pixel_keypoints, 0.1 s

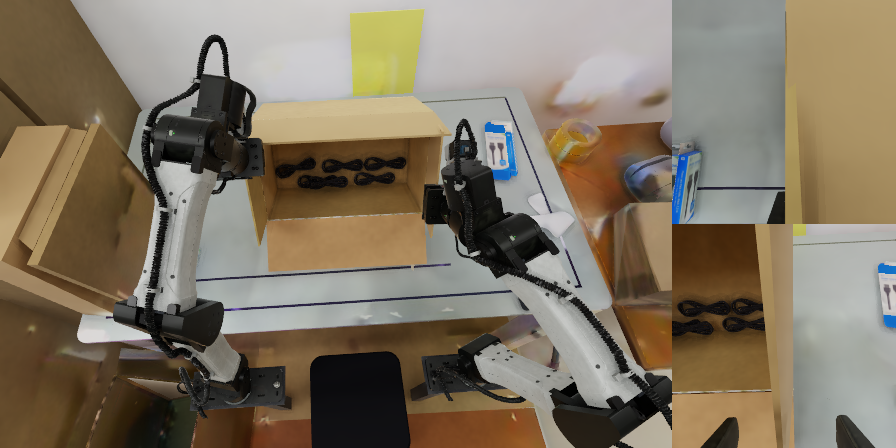R 208 -65 718, -2 -41 91, 100 -3 0, 54. L -177 -115 708, -1 -4 100, 100 -6 1, 4. Camera 895, -2 -48 -88

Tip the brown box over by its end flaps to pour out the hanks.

R636461441590448460631444461 L391399496413412496404413496
